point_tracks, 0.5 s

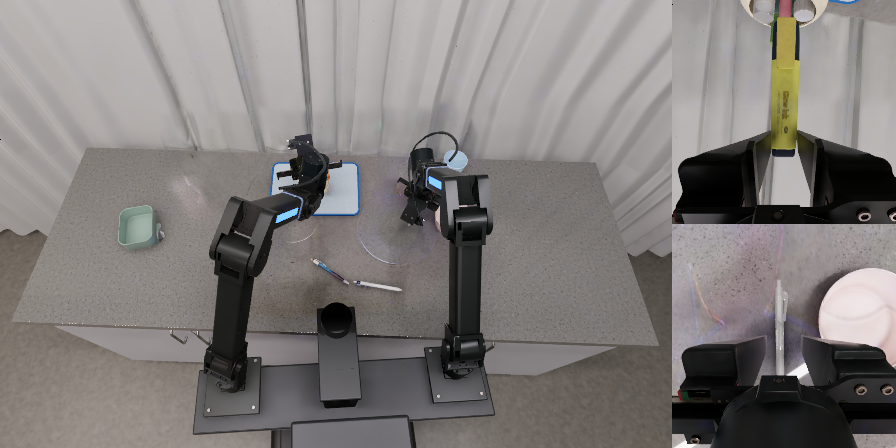R 273 -75 1230, 21 20 96, 82 51 -28, 34. L -77 -186 1104, -10 -60 79, -99 16 -1, 22. Camera 1116, 0 -49 -87
0: (425.1, 188.5, 1.115)
1: (417.1, 195.3, 1.237)
2: (432.5, 203.9, 1.222)
10: (310.6, 178.7, 1.008)
11: (300.7, 157.8, 1.104)
12: (315.8, 155.3, 1.104)

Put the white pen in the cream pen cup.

0: (424.8, 188.5, 1.113)
1: (416.6, 195.9, 1.236)
2: (432.3, 204.5, 1.220)
10: (314.4, 167.2, 1.016)
11: (307.4, 144.0, 1.105)
12: (314.6, 143.3, 1.106)
